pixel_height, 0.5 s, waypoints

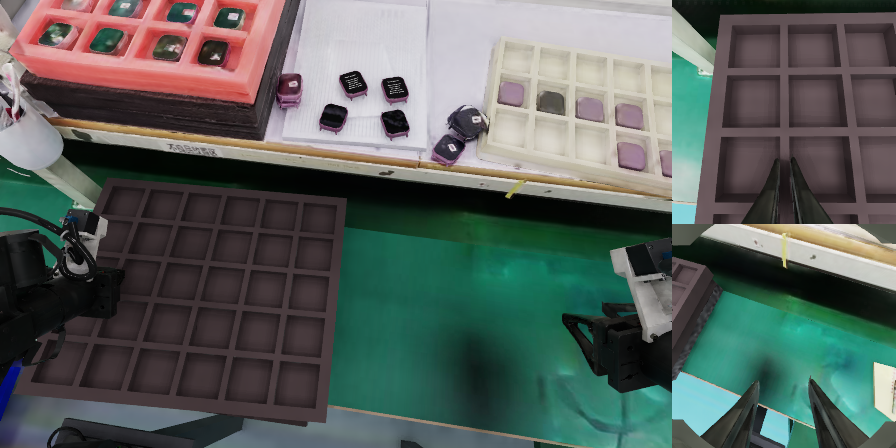R 310 451 75, -12 82 56, 98 1 20, 50. L -355 570 160, 2 85 53, 100 3 -9, 10. Camera 699, 0 92 40, 100 0 0

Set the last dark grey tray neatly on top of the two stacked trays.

R592317248500500500501 L108272123506509495490
